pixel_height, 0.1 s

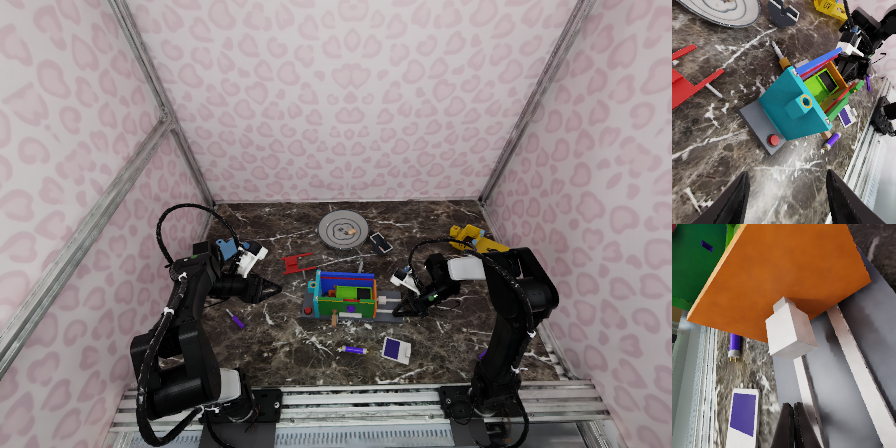R 181 846 376, -81 52 -25, 21 67 71, 0. L -176 707 390, 78 57 26, 60 -55 -57, 57. Camera 874, 0 75 66, 100 0 0

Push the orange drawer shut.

R395312029507501507500 L273287167500500500501
